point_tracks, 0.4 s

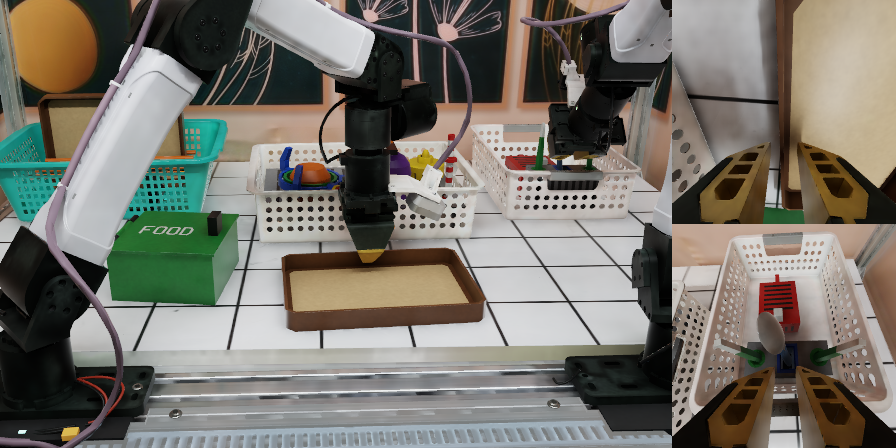R 357 -109 1083, -1 39 92, 100 1 0, 19. L 40 33 930, 1 93 37, 9 37 -92, 23. Camera 403, 0 -93 -37
0: (595.8, 110.9, 0.972)
1: (556.0, 152.7, 1.083)
2: (581.6, 152.9, 1.083)
10: (367.0, 161.9, 0.885)
11: (368.8, 256.1, 0.910)
12: (364.5, 243.0, 0.950)

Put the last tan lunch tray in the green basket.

0: (604.6, 94.2, 0.948)
1: (562.8, 138.8, 1.059)
2: (588.9, 139.1, 1.059)
10: (366.7, 169.2, 0.893)
11: (368.0, 262.5, 0.917)
12: (363.5, 249.5, 0.956)
